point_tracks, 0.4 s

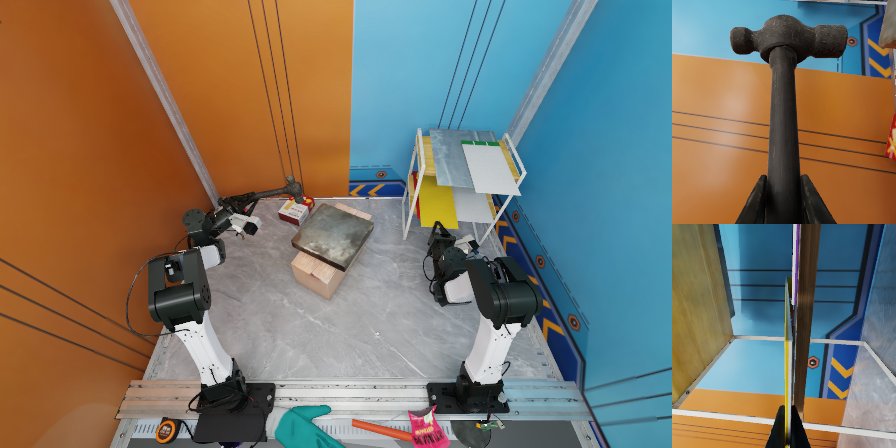R 337 3 914, 10 -82 57, 3 57 82, 2. L -257 -82 860, 71 -63 32, 18 60 78, 21. Camera 879, -1 -63 -77
0: (442.2, 257.0, 0.845)
1: (438.6, 222.9, 0.905)
2: (436.8, 226.8, 0.923)
10: (221.2, 221.6, 0.822)
11: (256.3, 201.9, 0.876)
12: (250.9, 193.1, 0.844)

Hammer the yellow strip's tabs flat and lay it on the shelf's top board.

0: (443.6, 254.9, 0.835)
1: (440.7, 219.4, 0.887)
2: (439.0, 222.6, 0.904)
10: (221.2, 221.6, 0.822)
11: (255.0, 199.7, 0.867)
12: (252.3, 195.4, 0.852)
